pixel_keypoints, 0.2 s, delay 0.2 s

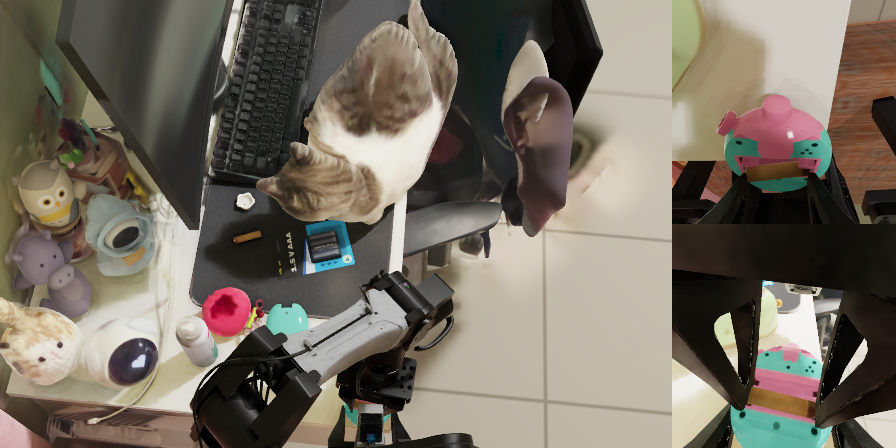R 47 276 1207, 1 -72 69, 100 1 0, 69. L 47 257 1189, -10 68 73, 98 21 -6, 44. Camera 1219, 0 -44 -90

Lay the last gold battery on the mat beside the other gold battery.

R534882500504784500561785500 L545691487554769489514755489
